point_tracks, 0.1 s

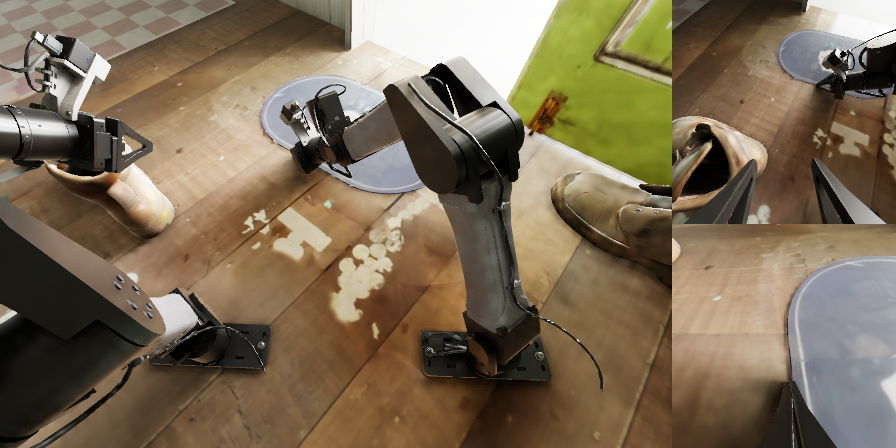R -94 -173 733, -57 -10 81, 68 -61 41, 0. L -314 -124 447, 25 -20 95, 95 25 -20, 58. Camera 546, -3 -52 -85
0: (324.1, 149.2, 0.636)
1: (294.8, 156.3, 0.729)
2: (300.8, 152.2, 0.738)
10: (29.4, 134.9, 0.333)
11: (148.7, 147.1, 0.439)
12: (106.6, 137.0, 0.455)

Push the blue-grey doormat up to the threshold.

0: (333.8, 147.3, 0.648)
1: (308.2, 155.3, 0.749)
2: (314.2, 151.3, 0.755)
10: (29.4, 135.0, 0.333)
11: (148.7, 147.1, 0.439)
12: (106.6, 137.0, 0.455)
